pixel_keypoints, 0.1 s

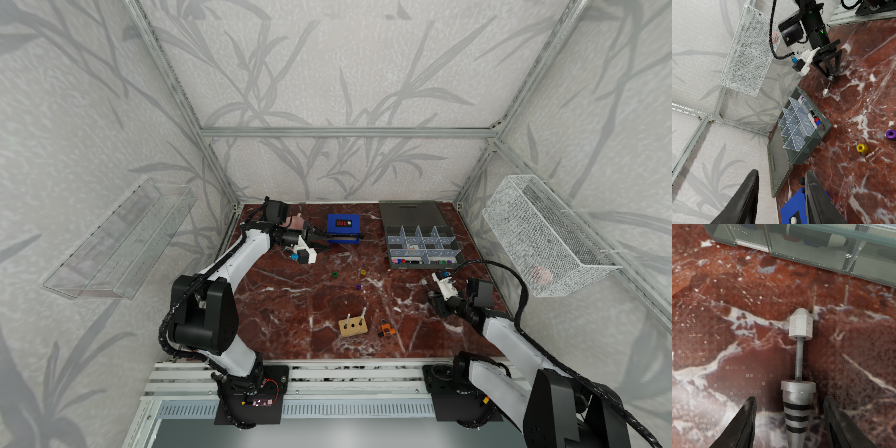R 355 265 777, -25 6 97, 94 -23 25, 45. L -21 60 667, 98 16 13, -19 91 37, 32. Camera 798, -1 -63 -77

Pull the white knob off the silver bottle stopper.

R624619498589605500607595499 L455520500492541502495516497
